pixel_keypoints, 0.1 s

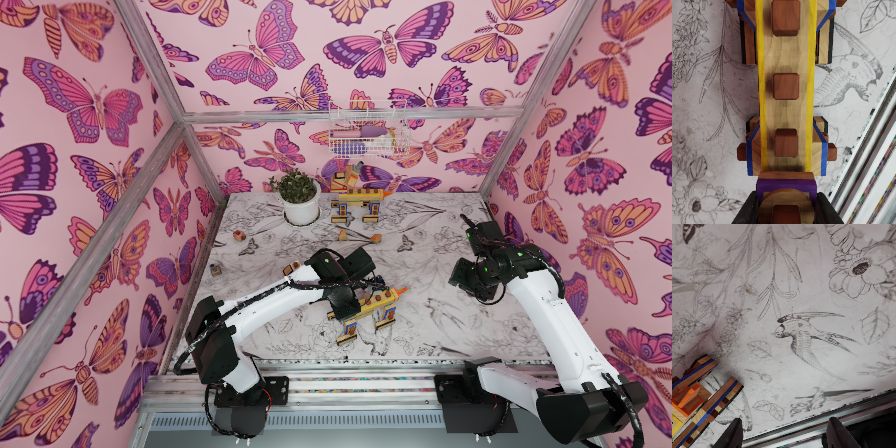R 334 164 756, -3 40 92, 87 47 -17, 48. L 32 230 780, 21 54 81, 34 74 -58, 30. Camera 908, -2 -62 -79

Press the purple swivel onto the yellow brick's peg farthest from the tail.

R646576500611581501636602499 L503601503513629513510619491
